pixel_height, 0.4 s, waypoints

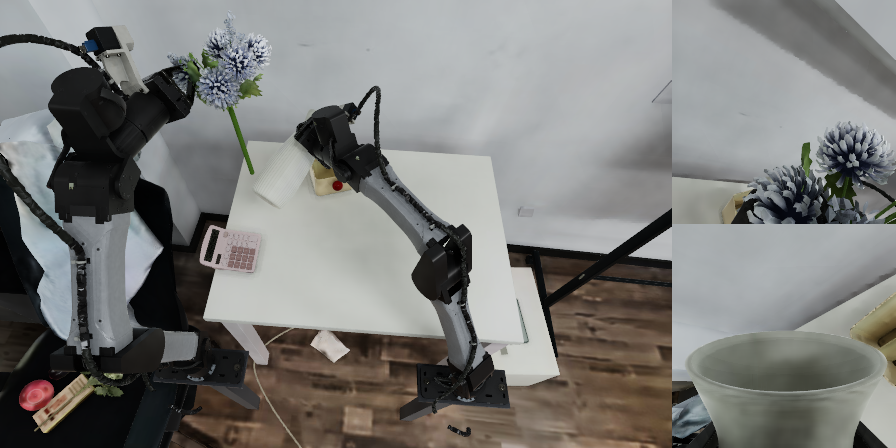R -50 688 661, -40 48 78, 64 76 -13, 69. L -234 404 525, 37 3 93, 79 -53 -30, 32. Camera 965, 2 86 52, 100 -2 0

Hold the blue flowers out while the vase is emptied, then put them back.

R311136298535492492460 L186072560500500500468
